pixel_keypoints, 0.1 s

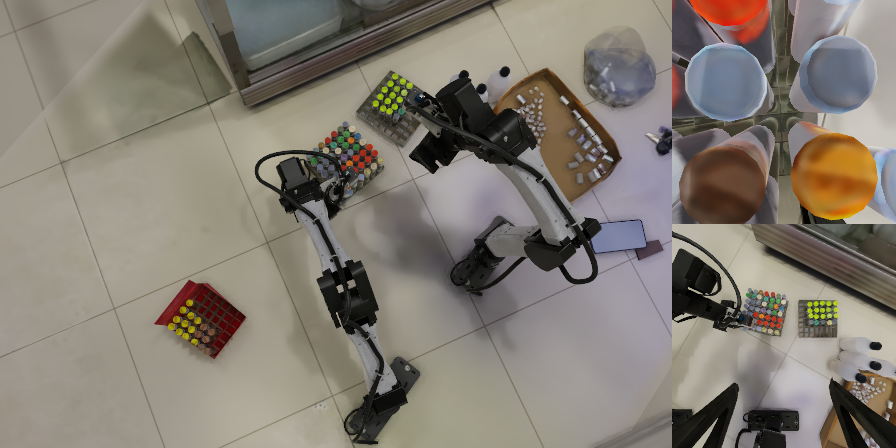R 186 -174 1184, -38 -10 92, 60 -78 17, 92. L -12 -59 1460, 36 -7 93, 61 77 -18, 24. Camera 1436, 0 -19 -98

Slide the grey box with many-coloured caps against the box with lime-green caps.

R624369500575404500606342500 L480463488504468489496450488
